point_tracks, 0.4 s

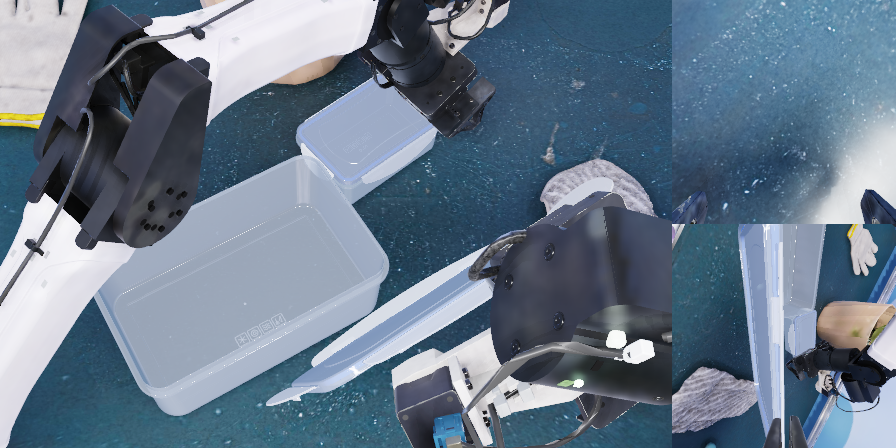R 101 35 497, -35 -9 93, -44 -87 -24, 1. L 107 -137 891, 35 21 91, 63 67 -39, 89. Camera 731, 0 -50 -86
0: (653.3, 325.3, 0.384)
1: (517.3, 300.1, 0.499)
2: (502.9, 268.7, 0.494)
10: (406.8, 46.2, 0.782)
11: (474.9, 124.9, 0.870)
12: (403.4, 61.3, 0.913)

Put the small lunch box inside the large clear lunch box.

0: (653.6, 325.5, 0.384)
1: (516.9, 299.1, 0.499)
2: (503.6, 269.9, 0.494)
10: (402.3, 40.8, 0.775)
11: (473.1, 119.2, 0.863)
12: (401.3, 54.0, 0.906)
